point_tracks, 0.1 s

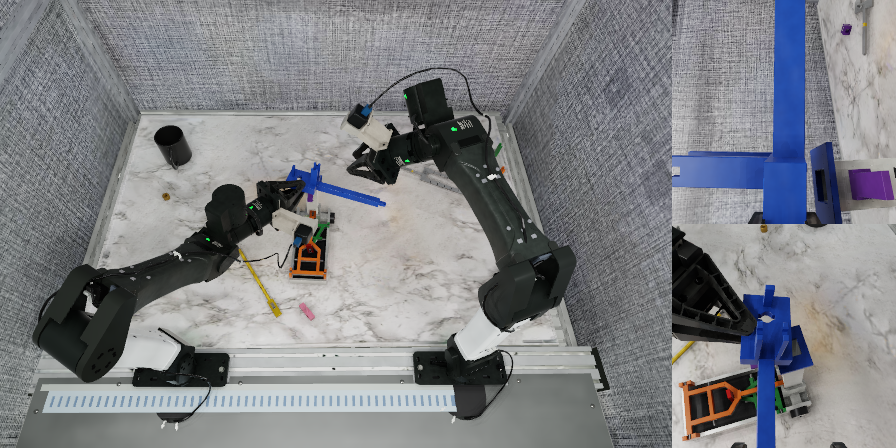R 39 -122 791, -76 10 65, 31 -81 49, 37. L -78 -78 857, 72 -52 47, -9 60 79, 17. Camera 923, 2 -48 -87
0: (408.3, 149.2, 0.714)
1: (351.5, 173.4, 0.777)
2: (359.7, 152.2, 0.805)
10: (254.5, 216.0, 0.800)
11: (299.6, 193.5, 0.871)
12: (299.8, 182.0, 0.842)

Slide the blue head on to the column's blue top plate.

0: (408.2, 153.9, 0.707)
1: (353.0, 181.0, 0.773)
2: (360.9, 160.3, 0.802)
10: (254.2, 209.8, 0.785)
11: (301.4, 181.7, 0.838)
12: (301.2, 175.9, 0.821)
